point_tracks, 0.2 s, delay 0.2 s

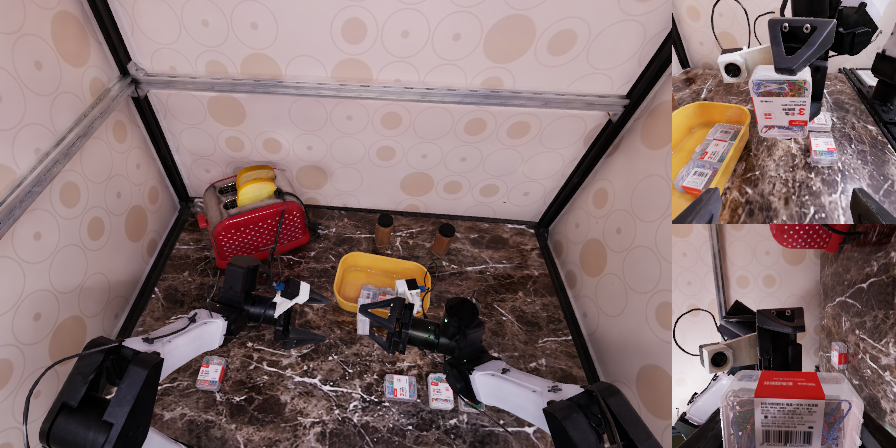R 62 192 727, -95 -19 26, 6 68 73, 68. L -32 195 740, 98 18 11, -6 75 -66, 82. Camera 859, 2 -65 -76
0: (426.4, 334.5, 0.696)
1: (366.6, 307.5, 0.695)
2: (366.6, 328.8, 0.759)
10: (262.4, 309.6, 0.727)
11: (318.2, 342.0, 0.706)
12: (322.5, 296.6, 0.774)

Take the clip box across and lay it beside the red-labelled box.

0: (423.4, 334.7, 0.693)
1: (364.3, 311.7, 0.698)
2: (362.6, 322.4, 0.733)
10: (274.7, 310.4, 0.729)
11: (331.3, 338.9, 0.691)
12: (335.2, 293.4, 0.760)
